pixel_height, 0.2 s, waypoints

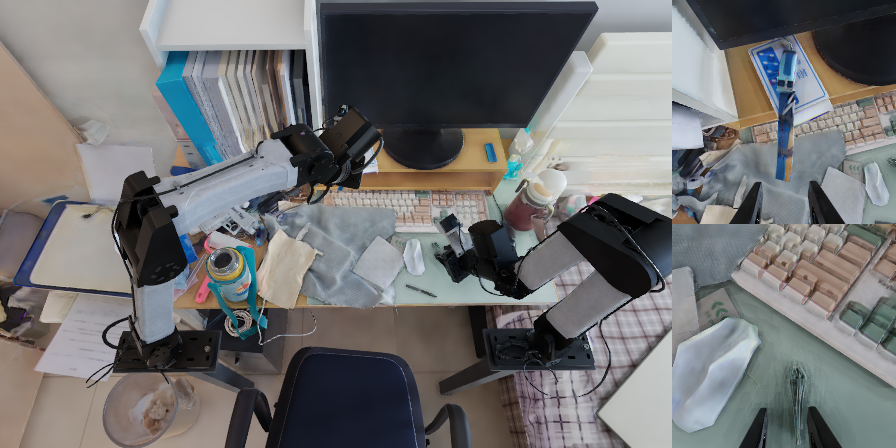R 257 870 393, -39 75 54, 82 2 58, 29. L 8 649 490, 15 79 59, 97 0 -25, 33. Camera 895, -1 88 48, 100 1 0

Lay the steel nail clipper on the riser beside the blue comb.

R442250021503505501501 L343168245500500500501
